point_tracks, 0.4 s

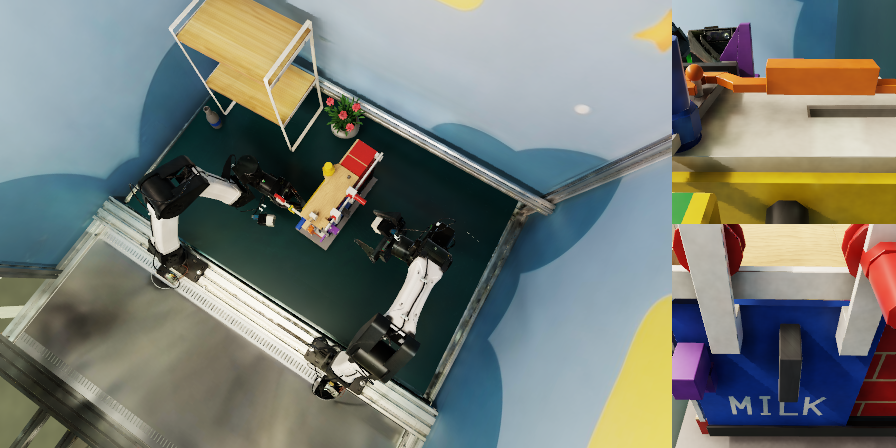R 91 11 849, -76 -47 44, 58 -79 17, 91. L -103 -57 927, 85 51 -11, 0 21 98, 30. Camera 1007, 1 -21 -98
0: (406.6, 250.2, 0.796)
1: (357.3, 244.3, 0.840)
2: (380.2, 212.2, 0.858)
10: (268.5, 185.4, 0.940)
11: (302.5, 207.3, 0.951)
12: (300.6, 202.9, 0.902)

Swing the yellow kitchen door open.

0: (406.6, 250.2, 0.796)
1: (357.3, 244.4, 0.840)
2: (380.3, 212.1, 0.859)
10: (268.6, 185.5, 0.940)
11: (302.6, 207.2, 0.950)
12: (301.0, 203.2, 0.906)
